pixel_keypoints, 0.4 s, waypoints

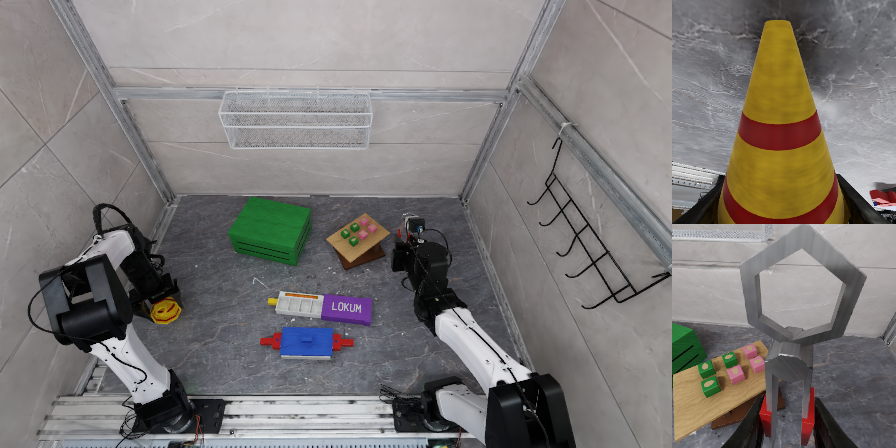R 180 38 834, -11 -57 81, 99 -10 7, 31. L -465 238 855, 17 84 52, 83 -41 38, 67. Camera 877, 1 -65 -76

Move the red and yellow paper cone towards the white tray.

R568546521536508504551501513 L315581484353611497327642488
